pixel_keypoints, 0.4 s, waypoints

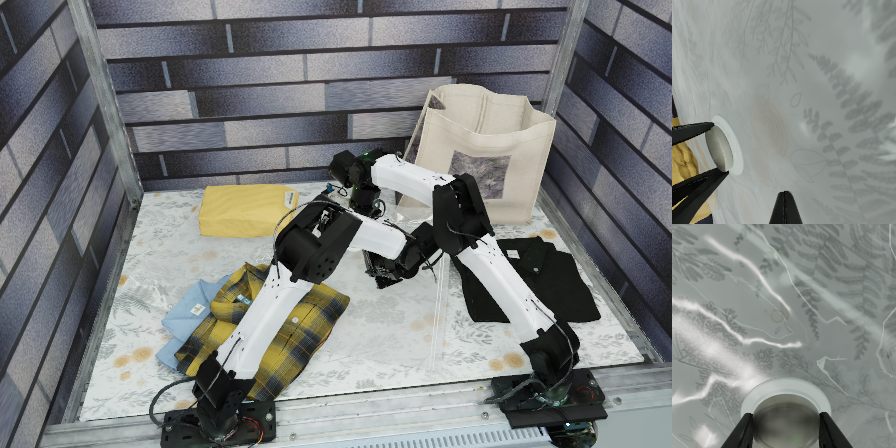R 43 35 1280, -13 67 73, 69 -46 56, 39. L 80 94 1236, -35 4 94, 29 96 6, 0. Camera 874, 0 -77 -64

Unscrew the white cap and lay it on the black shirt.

R525472500519533499516511500 L554567507534574506532562507
